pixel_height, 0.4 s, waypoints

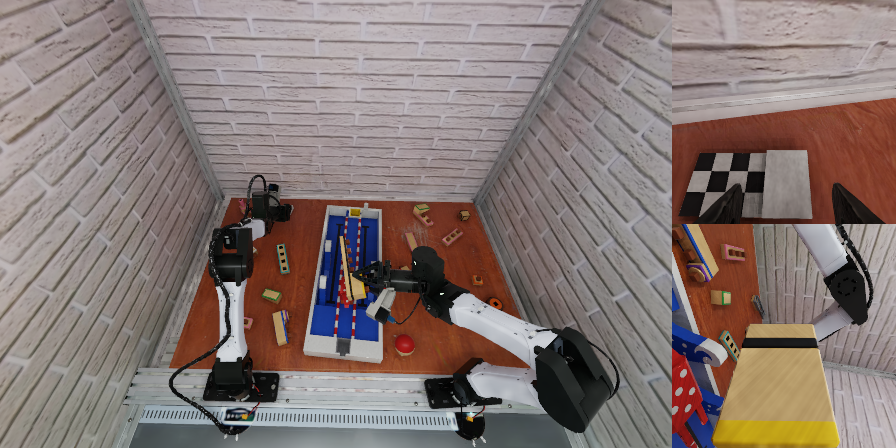R 63 660 348, -96 20 18, -20 -98 -1, 31. L -214 838 768, 27 50 82, 96 -14 -24, 61. Camera 890, 1 78 63, 100 -1 0

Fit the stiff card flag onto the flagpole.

R357278230500500500469 L286208027501502500501
